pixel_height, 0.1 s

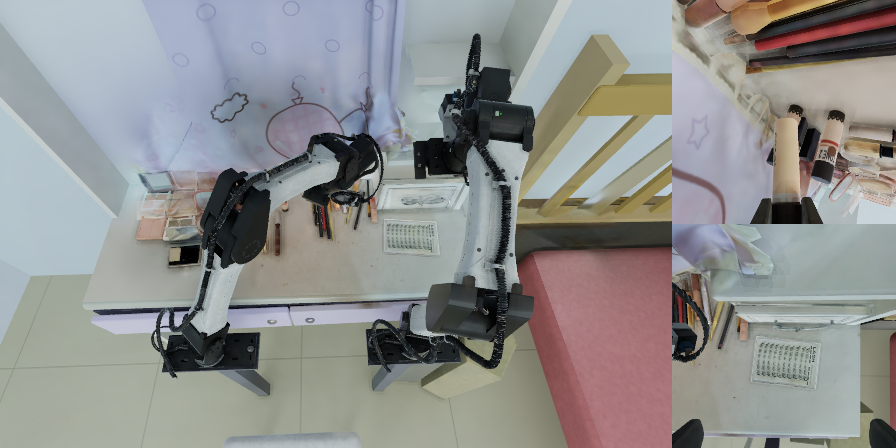R 215 534 461, -3 88 48, 100 0 5, 94. L -64 720 552, -44 78 46, -32 34 -88, 17. Camera 835, 1 85 52, 100 -1 0

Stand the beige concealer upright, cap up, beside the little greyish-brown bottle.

R441166302 L303195087472520514496
